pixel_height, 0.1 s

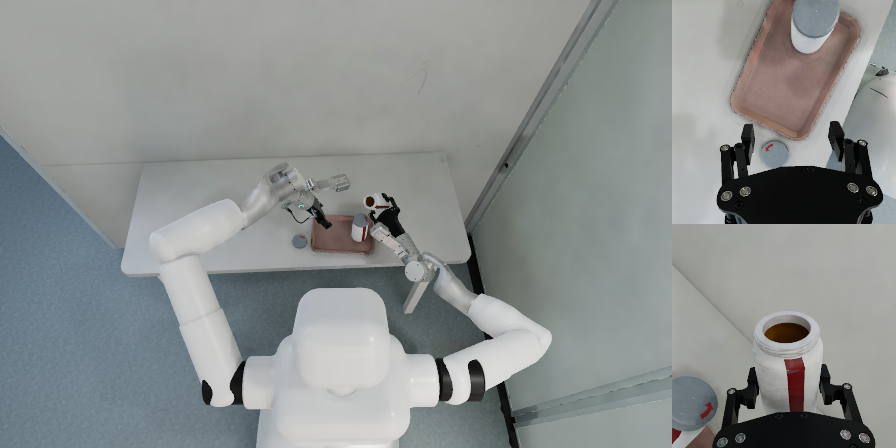R 159 1072 716, -43 -4 90, 67 -69 28, 53. L -16 1078 674, 37 90 22, 41 6 -91, 66. Camera 1257, 2 86 51, 100 -2 0

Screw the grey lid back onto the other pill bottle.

R379204185500500500460 L316219158499507505501
